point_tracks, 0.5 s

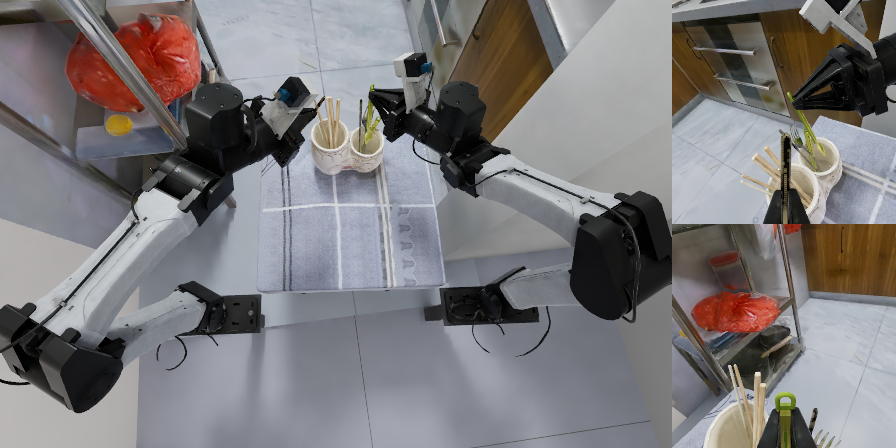R 77 -251 673, -70 -59 40, 71 -58 39, 8. L -46 -187 592, 68 -51 53, 60 80 1, 5. Camera 804, 1 -30 -96
0: (424.9, 125.2, 0.625)
1: (370.8, 98.9, 0.667)
2: (380.4, 92.7, 0.678)
10: (253.1, 142.2, 0.529)
11: (313.4, 120.9, 0.593)
12: (304.7, 109.2, 0.592)

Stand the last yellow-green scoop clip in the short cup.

0: (412.6, 152.9, 0.712)
1: (366.7, 128.0, 0.758)
2: (372.8, 123.7, 0.766)
10: (253.1, 142.3, 0.529)
11: (312.5, 119.8, 0.593)
12: (305.5, 110.4, 0.592)
